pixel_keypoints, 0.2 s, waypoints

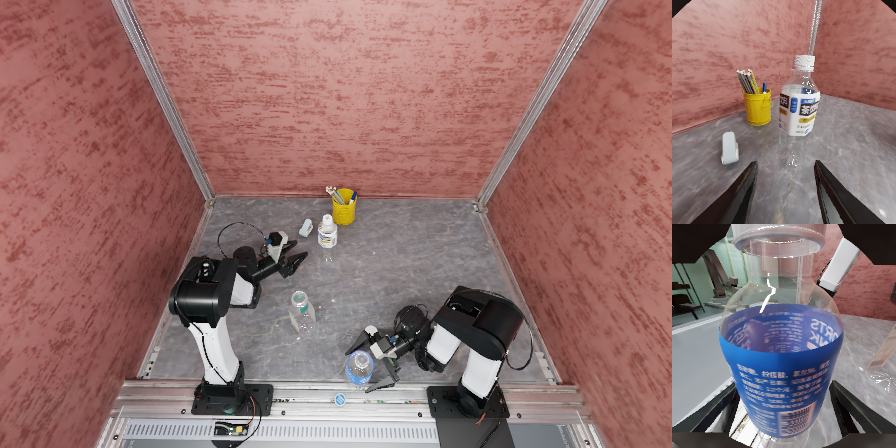R 59 372 721, -87 43 -24, -48 -68 56, 90. L -120 82 916, 78 -42 47, 62 56 -54, 55. Camera 875, 2 -64 -77

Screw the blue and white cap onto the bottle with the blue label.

R561681500534748503513690497 L430565500469547503458528497
